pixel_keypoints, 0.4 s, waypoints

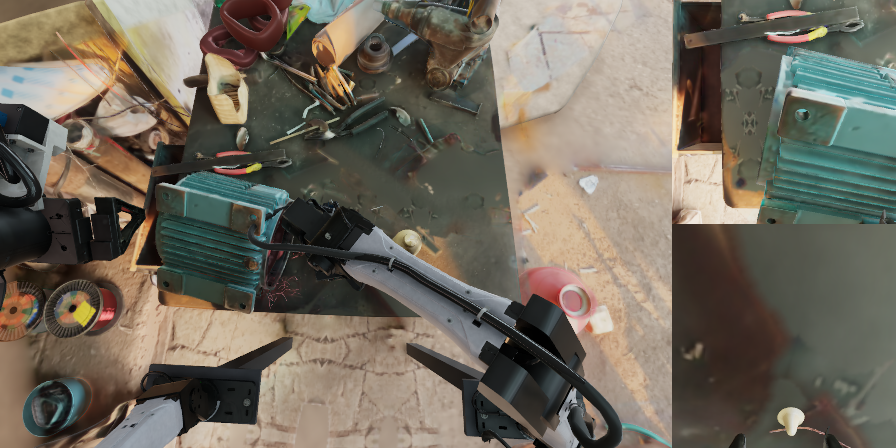R 10 88 638, 2 27 96, 98 -19 3, 32. L -292 -12 373, 6 -22 97, 100 4 -5, 92. Camera 669, -2 -27 -96

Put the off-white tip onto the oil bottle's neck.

R505555530495573525519565524 L151525500
